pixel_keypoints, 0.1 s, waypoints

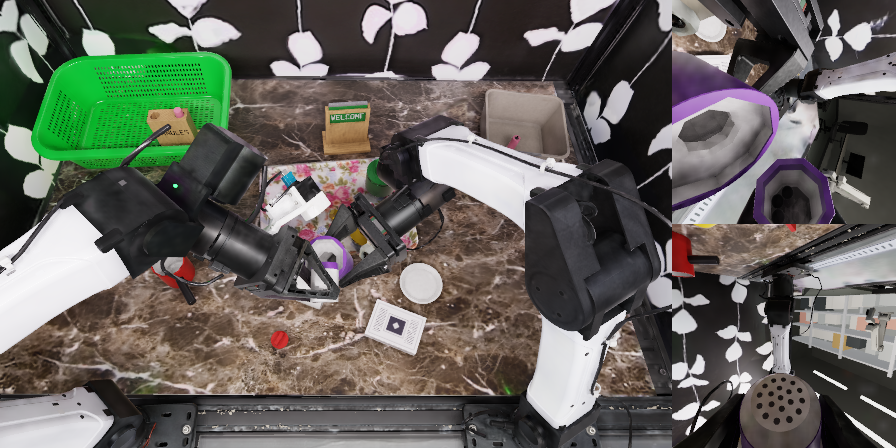R -2 55 573, -80 60 -6, 58 73 -37, 52. L -17 80 489, 79 49 37, 51 -18 -84, 31. Camera 719, 1 -45 -89

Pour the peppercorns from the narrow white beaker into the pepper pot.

R566482500486535497511583504 L397519496494591496478598475
